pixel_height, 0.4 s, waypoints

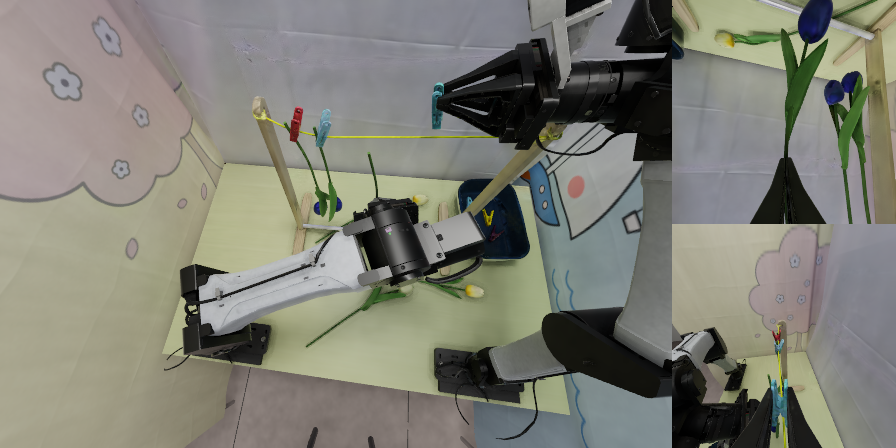R 122 228 250, -97 16 19, 20 7 98, 15. L 60 443 219, -5 60 80, -99 7 -11, 3. Camera 730, -4 93 37, 100 5 0

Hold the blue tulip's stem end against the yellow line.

R450091511507497502485 L377201297503501499497
